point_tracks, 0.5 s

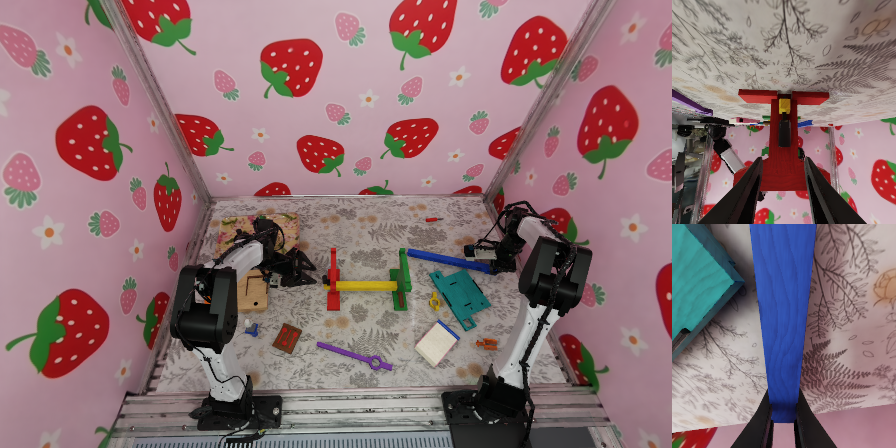R 528 153 996, 3 64 77, 27 -74 61, 19. L -72 153 893, 77 37 51, -5 -77 64, 44. Camera 893, 0 -63 -78
0: (508.3, 249.0, 0.905)
1: (493.7, 274.6, 0.984)
2: (493.0, 264.9, 1.008)
10: (277.2, 262.7, 0.831)
11: (312.0, 265.7, 0.913)
12: (312.1, 284.4, 0.872)

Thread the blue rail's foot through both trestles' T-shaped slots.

0: (512.8, 243.1, 0.881)
1: (497.3, 267.2, 0.967)
2: (496.9, 262.2, 0.979)
10: (277.2, 262.7, 0.831)
11: (312.0, 265.6, 0.913)
12: (312.1, 284.4, 0.872)
